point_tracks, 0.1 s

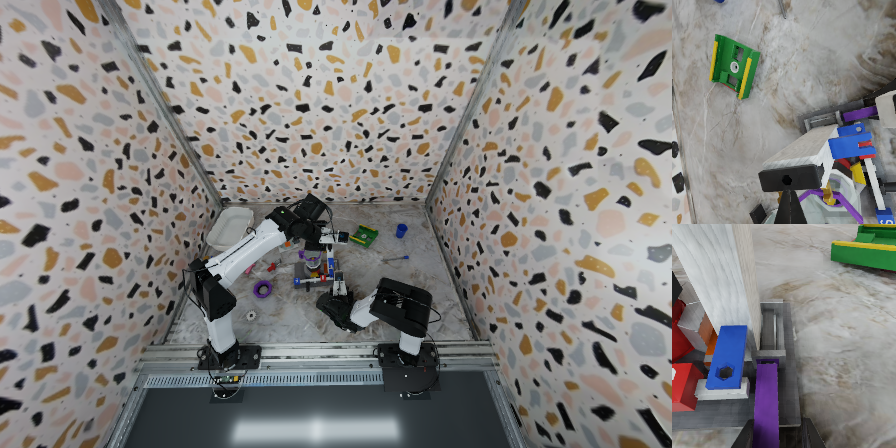R 11 253 917, -6 -38 92, 100 -5 4, 29. L -31 65 800, 44 32 84, -14 95 -29, 0. Camera 898, 1 -64 -77
0: (340.8, 305.8, 0.806)
1: (332.7, 285.3, 0.916)
2: (344.5, 284.6, 0.918)
10: (309.7, 232.1, 0.700)
11: (327.0, 244.5, 0.797)
12: (327.9, 239.2, 0.803)

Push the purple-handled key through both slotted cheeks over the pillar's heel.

0: (339.9, 306.6, 0.804)
1: (331.0, 286.4, 0.914)
2: (343.0, 285.4, 0.917)
10: (310.2, 232.4, 0.711)
11: (326.6, 245.8, 0.808)
12: (327.6, 240.6, 0.814)
